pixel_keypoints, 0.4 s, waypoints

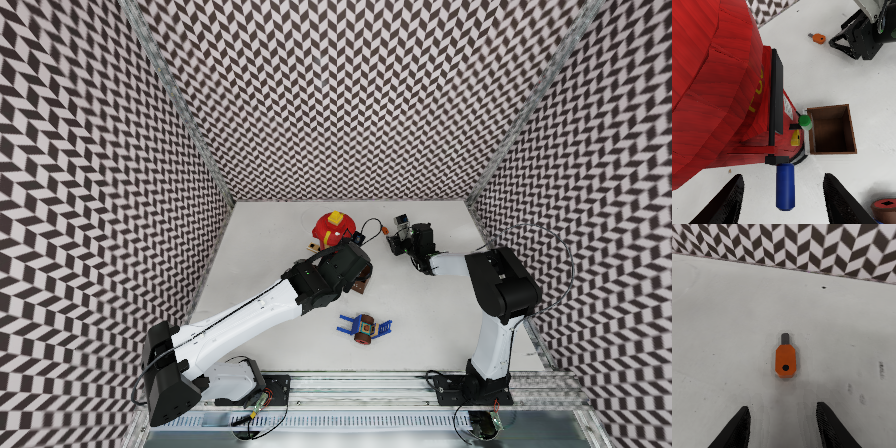R 233 51 927, -32 -28 91, 93 -28 24, 48. L 17 110 658, 17 -11 98, 85 52 -9, 57. Camera 797, -1 -63 -78

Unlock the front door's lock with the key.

R565526563545513559556508554 L498578500518569499494546501
